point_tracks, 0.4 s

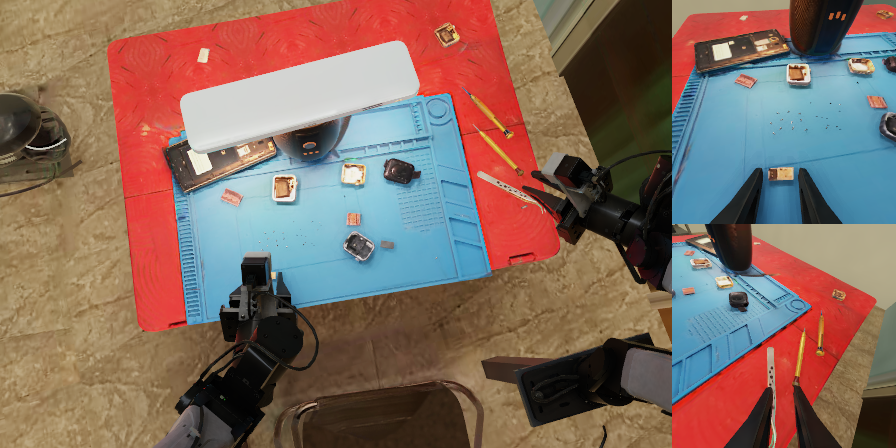R 295 -60 804, -66 -43 62, 57 -82 4, 22. L -103 84 804, 1 -65 76, 100 1 0, 36. Camera 817, 0 -22 -97
0: (614.2, 217.8, 0.730)
1: (527.3, 195.5, 0.804)
2: (543.2, 172.1, 0.805)
10: (256.9, 347.5, 0.714)
11: (285.4, 280.8, 0.804)
12: (247.6, 280.4, 0.805)

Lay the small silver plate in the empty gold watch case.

0: (614.2, 217.8, 0.730)
1: (527.3, 195.4, 0.804)
2: (543.2, 172.2, 0.805)
10: (256.6, 348.2, 0.716)
11: (279.1, 283.0, 0.809)
12: (253.1, 282.7, 0.808)
